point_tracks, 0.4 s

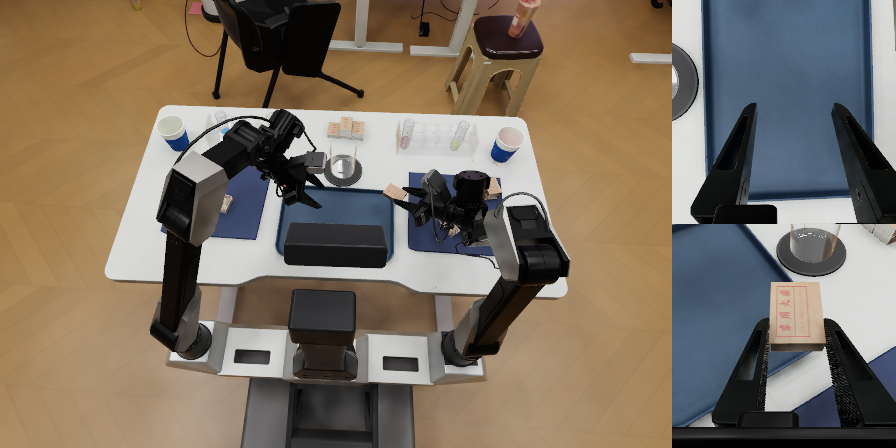R 166 -70 952, -76 -31 57, 58 -72 38, 36. L -42 -68 911, 66 42 63, -10 87 -48, 50. Camera 909, 1 -47 -88
0: (446.8, 209.9, 0.883)
1: (396.5, 203.8, 0.941)
2: (408.2, 188.3, 0.963)
10: (281.0, 169.9, 0.835)
11: (316.7, 208.0, 0.894)
12: (320.3, 183.2, 0.928)

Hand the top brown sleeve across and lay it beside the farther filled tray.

0: (423.3, 205.9, 0.888)
1: (372.5, 209.0, 0.934)
2: (379.7, 191.7, 0.958)
10: (281.0, 169.9, 0.835)
11: (316.6, 208.1, 0.894)
12: (320.3, 183.1, 0.928)
